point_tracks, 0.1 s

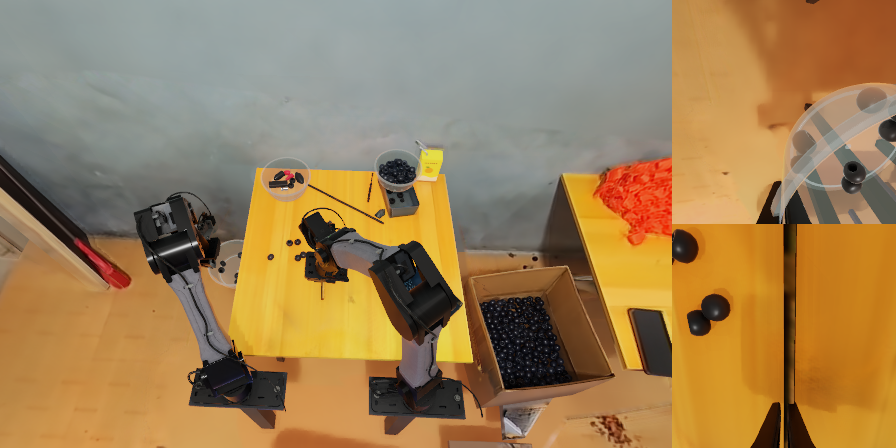R -36 131 1072, -16 35 92, 99 10 14, 7. L -358 116 1197, 16 55 82, 99 -7 -14, 3. Camera 1000, 0 -54 -84
0: (329.1, 262.6, 0.962)
1: (317.0, 274.2, 1.071)
2: (327.3, 275.1, 1.074)
10: (194.0, 242.6, 1.099)
11: (216.0, 263.8, 1.195)
12: (208.4, 264.2, 1.199)

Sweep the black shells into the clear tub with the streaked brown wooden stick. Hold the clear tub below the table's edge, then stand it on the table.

0: (322.6, 261.6, 0.972)
1: (313.3, 271.5, 1.083)
2: (320.9, 272.3, 1.086)
10: (194.0, 242.5, 1.099)
11: (215.4, 263.7, 1.195)
12: (208.9, 264.1, 1.198)
